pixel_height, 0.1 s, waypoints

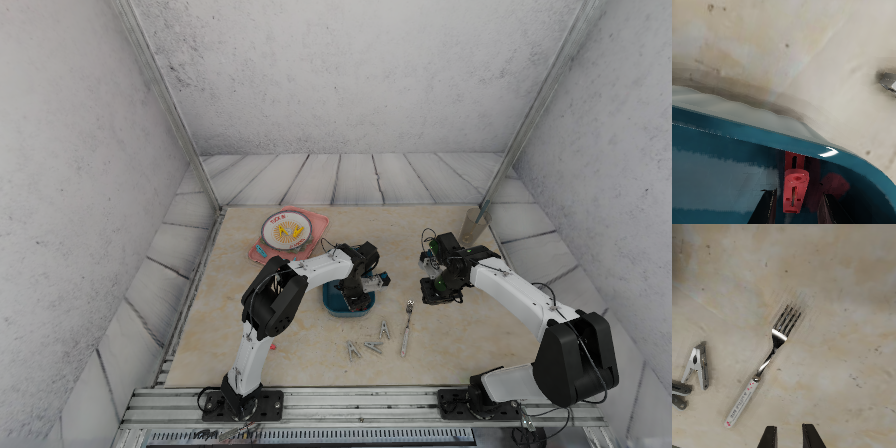R 262 759 385, -18 98 10, 97 16 19, 16. L 63 837 404, 19 98 -10, 34 -16 -92, 22. Camera 879, -1 74 67, 100 1 0

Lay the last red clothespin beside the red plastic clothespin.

R428300120500499500499 L359308029500500501501
